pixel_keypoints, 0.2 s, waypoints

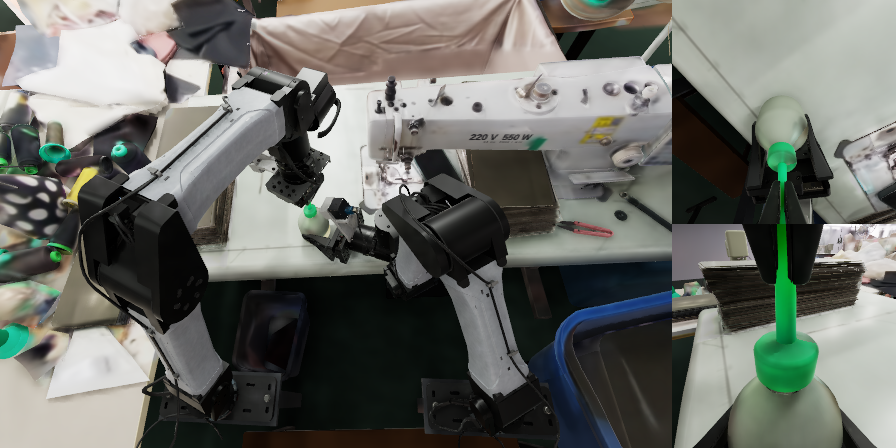R -44 1 743, -90 -26 35, 40 -82 41, 63. L -55 -47 658, 8 46 89, 53 -77 35, 5. Camera 693, -7 -45 -89

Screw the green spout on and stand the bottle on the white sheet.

R532524500472523502486479498 L462411529476466519468474526
